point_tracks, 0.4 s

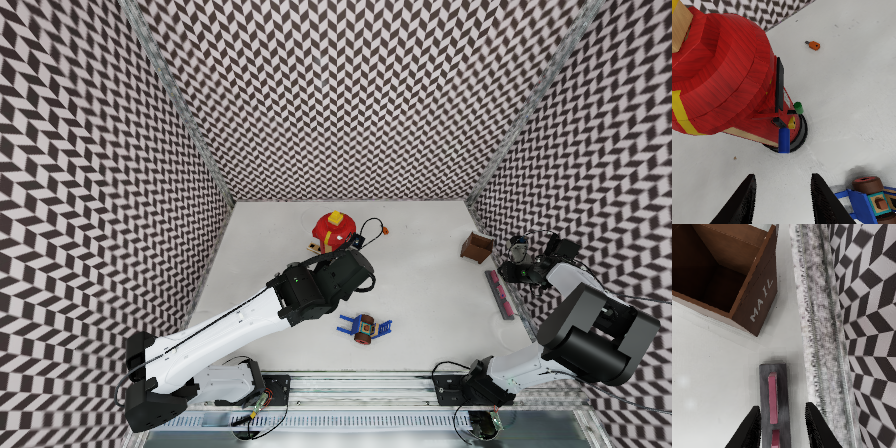R 584 162 791, 7 15 99, 100 1 -7, 33. L 12 111 603, 18 -13 97, 86 50 -10, 39. Camera 797, -1 -63 -78
0: (532.5, 273.3, 0.673)
1: (497.5, 270.9, 0.793)
2: (513.5, 271.2, 0.789)
10: (331.4, 283.7, 0.486)
11: (350.5, 272.1, 0.600)
12: (330.9, 260.4, 0.605)

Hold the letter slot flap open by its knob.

0: (532.0, 277.9, 0.670)
1: (495.9, 275.4, 0.789)
2: (511.4, 275.7, 0.787)
10: (332.5, 282.7, 0.504)
11: (349.6, 272.4, 0.619)
12: (331.2, 261.1, 0.624)
